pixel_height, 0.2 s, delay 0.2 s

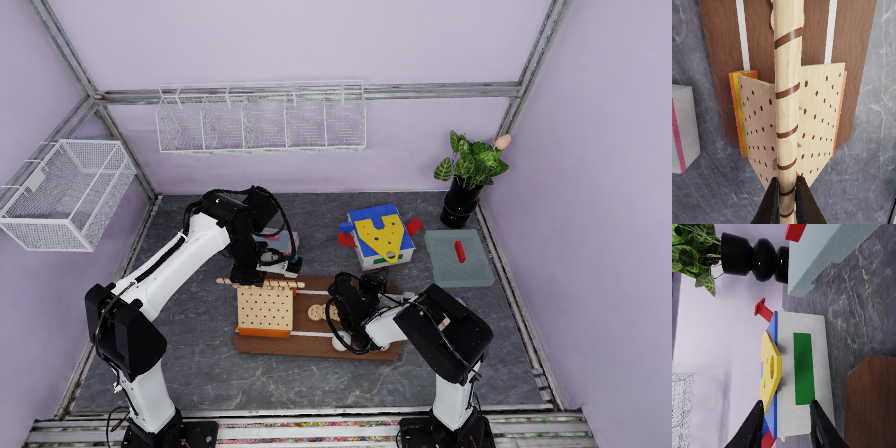R 126 800 484, 50 21 84, 4 96 -27, 33. L -186 710 413, 8 100 0, -7 1 -100, 11. Camera 881, -1 77 64, 100 1 0

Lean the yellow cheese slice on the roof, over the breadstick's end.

R384268090517505513501 L260281171500500500489
